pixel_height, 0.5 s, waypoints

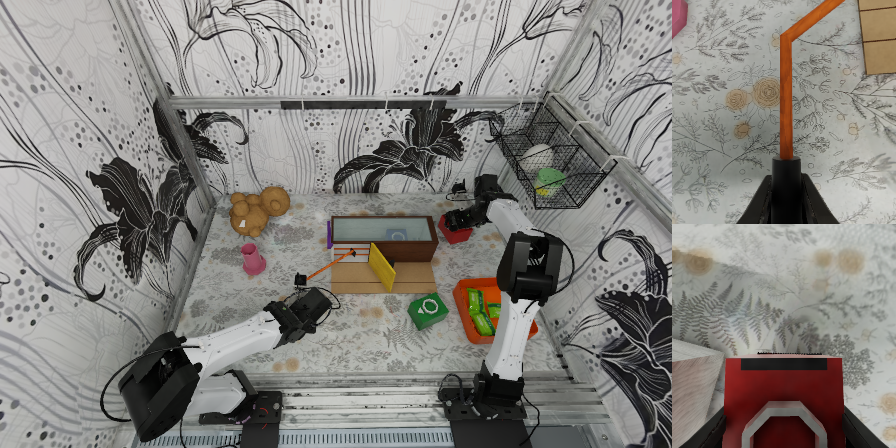R 413 807 680, -11 88 46, 97 -1 25, 68. L -107 837 361, -6 85 53, 100 9 -3, 17. Camera 908, 0 77 64, 100 0 0

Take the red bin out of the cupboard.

R453228055504498502490 L310298088503509490483
